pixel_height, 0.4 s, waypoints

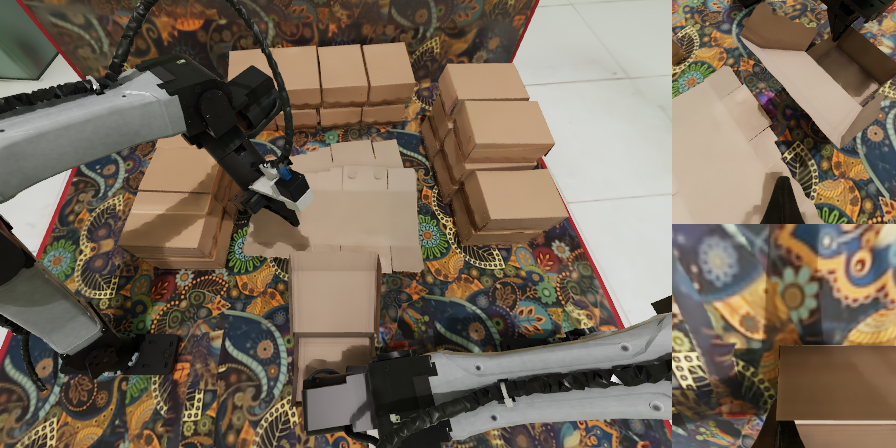R 62 566 -17, 1 100 0, -100 1 0, 2. L -74 438 231, 53 74 -41, -61 0 -79, 0. Camera 617, -1 89 45, 100 1 0

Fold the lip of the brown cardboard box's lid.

R376389051500500500498 L328233163497498497500
